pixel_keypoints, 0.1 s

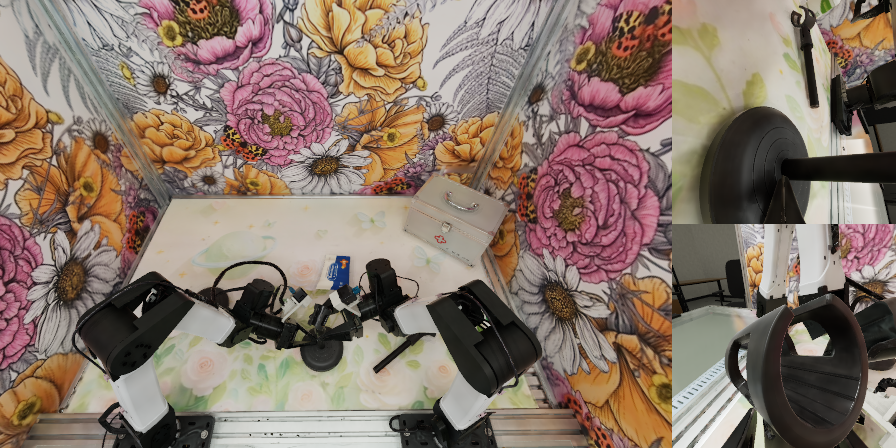R -38 233 664, -93 31 -19, -36 -69 63, 52. L -64 300 749, 90 39 20, 25 -8 -96, 0. Camera 797, 0 -65 -76

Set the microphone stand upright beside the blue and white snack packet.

R531623496489672498479634491 L431654505475679507474676507
